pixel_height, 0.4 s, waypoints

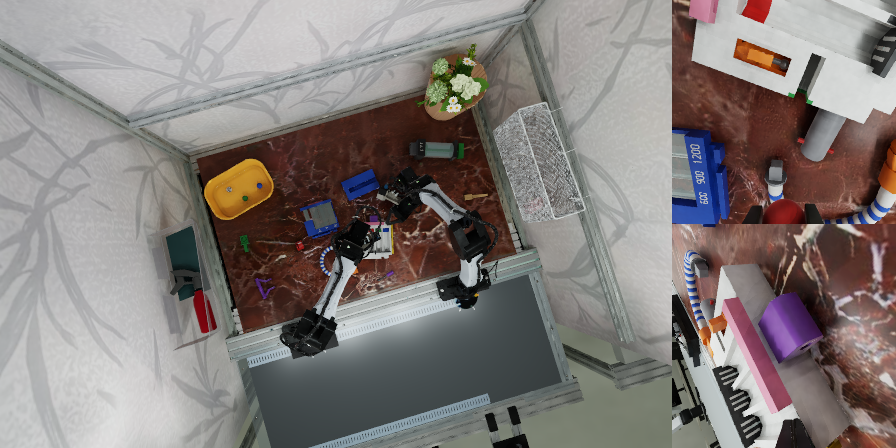R 197 1339 76, -56 63 -54, 46 78 43, 0. L 42 1285 -15, 1 100 7, 38 6 -92, 21. Camera 1378, 0 100 5, 100 0 0

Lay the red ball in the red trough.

R388221037502499499500 L364244076496525501495
